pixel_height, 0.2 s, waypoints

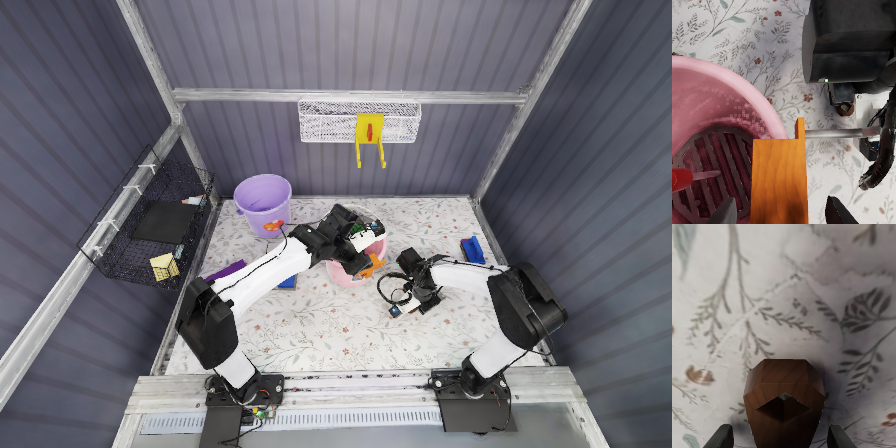R 279 859 386, 15 98 9, -51 0 86, 51. L 86 655 427, 61 74 28, 42 -1 -91, 49. Camera 878, 1 76 64, 100 -1 0

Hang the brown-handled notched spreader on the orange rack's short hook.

R419303015500501500499 L365258223500500500501
